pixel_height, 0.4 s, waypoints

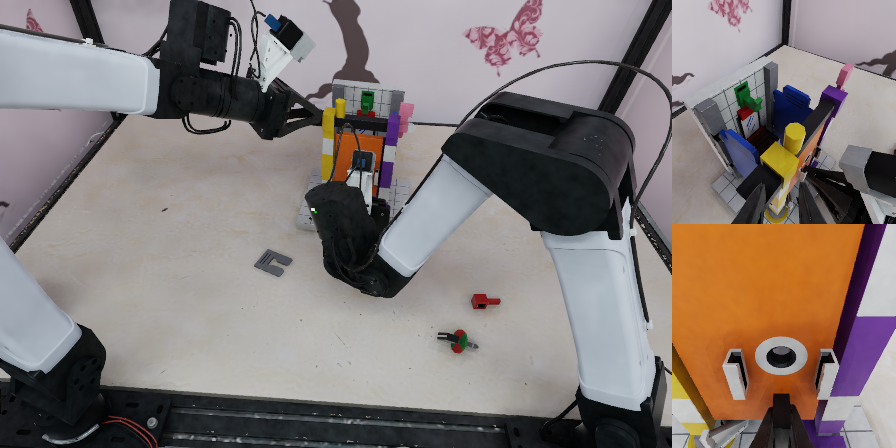R 57 466 560, 17 19 97, 98 0 -17, 10. L -29 320 575, 82 39 42, 48 -5 -88, 24. Camera 543, 2 69 72, 100 -3 0

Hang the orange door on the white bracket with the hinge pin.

R361196077500500500490 L310099248509505496501
